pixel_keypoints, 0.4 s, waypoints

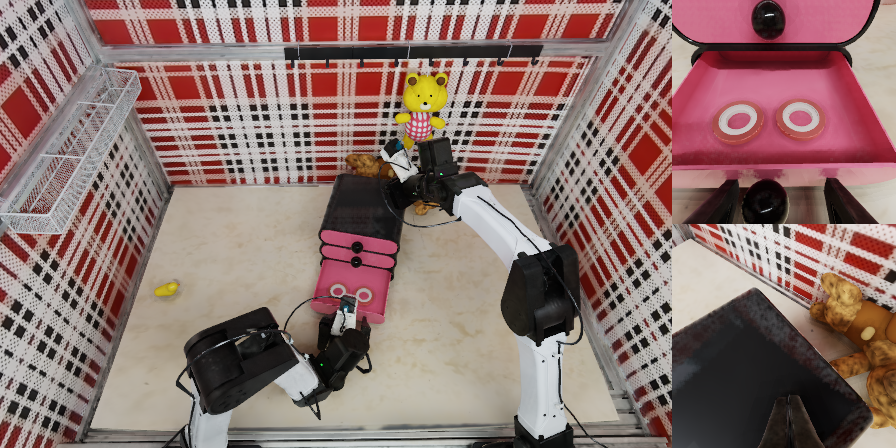R 128 -87 964, -49 -6 87, 78 -47 41, 0. L 32 224 931, 22 -40 89, 97 18 -16, 59. Camera 896, 0 -63 -77

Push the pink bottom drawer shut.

R585454519549453517555447516 L511641580534593563506584560
